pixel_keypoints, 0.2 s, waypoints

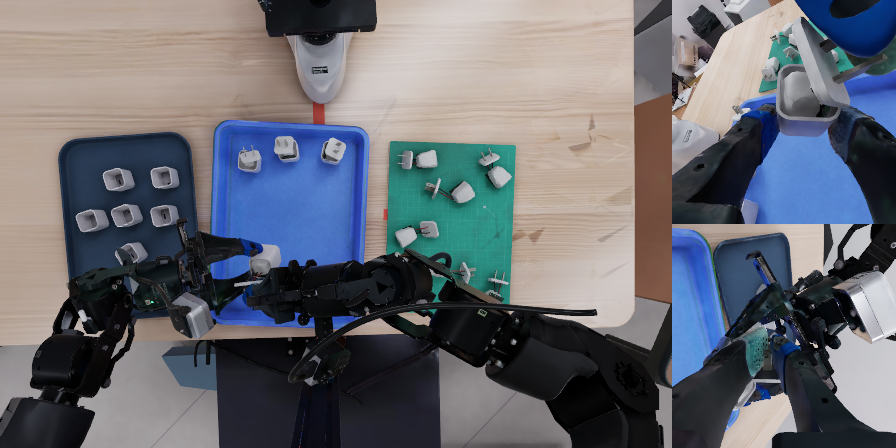R -105 91 526, -84 16 52, -53 -4 -84, 5. L -102 49 568, 94 -22 24, 7 86 51, 31. Camera 724, 2 3 -100

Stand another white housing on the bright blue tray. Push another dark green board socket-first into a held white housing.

R498589520425601514414603523 L332588500426562486424544514
